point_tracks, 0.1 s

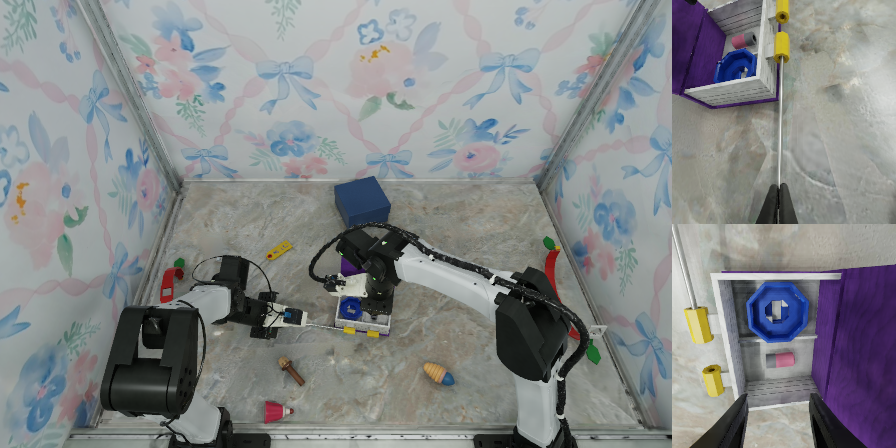R 87 178 880, -1 52 85, 16 -84 52, 44. L -97 226 895, 73 34 60, -15 93 -34, 3. Camera 881, 0 -62 -78
0: (380.5, 281.8, 0.777)
1: (372.9, 316.2, 0.863)
2: (376.1, 289.5, 0.896)
10: (249.1, 311.4, 0.823)
11: (293.1, 327.0, 0.891)
12: (295.0, 317.0, 0.898)

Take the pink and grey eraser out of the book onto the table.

0: (380.1, 284.0, 0.791)
1: (374.5, 318.3, 0.876)
2: (377.5, 291.5, 0.910)
10: (249.2, 311.4, 0.823)
11: (293.3, 326.4, 0.891)
12: (294.9, 317.6, 0.898)
